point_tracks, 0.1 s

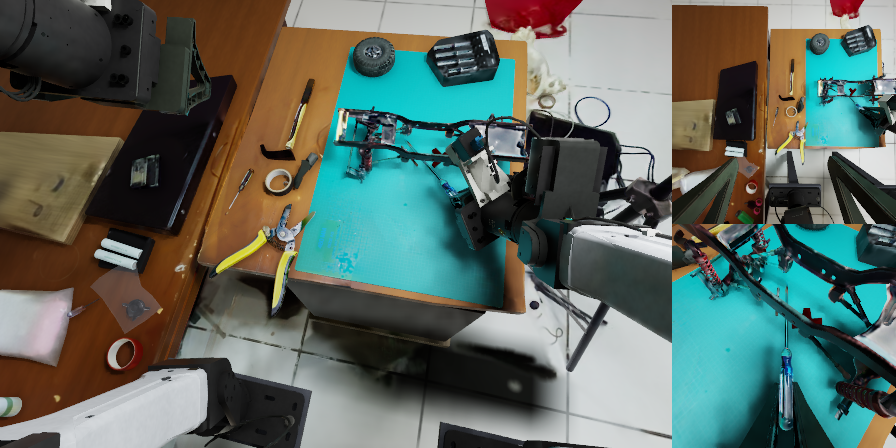R 188 -37 590, -29 -25 92, 85 -52 12, 14. L -164 -128 354, 17 -8 98, 98 14 -16, 92. Camera 559, -10 -39 -92
0: (517.2, 218.5, 0.479)
1: (451.3, 205.1, 0.588)
2: (469.4, 193.6, 0.592)
10: (30.0, 26.9, 0.236)
11: (212.0, 87.5, 0.345)
12: (99.6, 77.4, 0.362)

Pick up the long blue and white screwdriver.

0: (525.0, 219.4, 0.479)
1: (457.2, 207.9, 0.587)
2: (466.9, 200.0, 0.591)
10: (29.9, 26.9, 0.236)
11: (212.0, 87.4, 0.345)
12: (99.5, 77.4, 0.362)
